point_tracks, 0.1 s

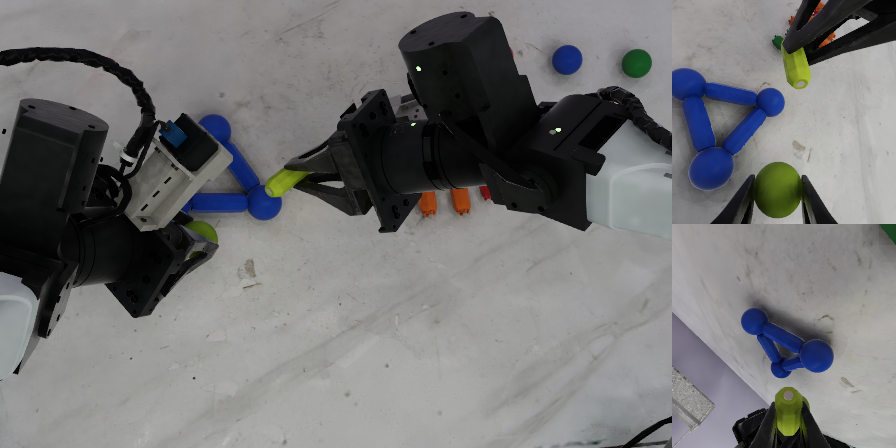R -29 -45 730, -82 7 57, 36 84 41, 16. L -121 12 710, 52 -4 85, 67 64 -38, 33. Camera 728, 27 -36 -89
0: (424.1, 155.8, 0.661)
1: (294.5, 154.0, 0.722)
2: (310.2, 189.9, 0.737)
10: (82.4, 246.8, 0.608)
11: (211.9, 258.5, 0.700)
12: (174.0, 218.5, 0.720)

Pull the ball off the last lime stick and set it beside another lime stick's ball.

0: (468.7, 149.9, 0.670)
1: (342.8, 173.4, 0.736)
2: (353.7, 191.4, 0.744)
10: (113.3, 208.0, 0.616)
11: (224.6, 208.8, 0.715)
12: (209.9, 194.0, 0.722)
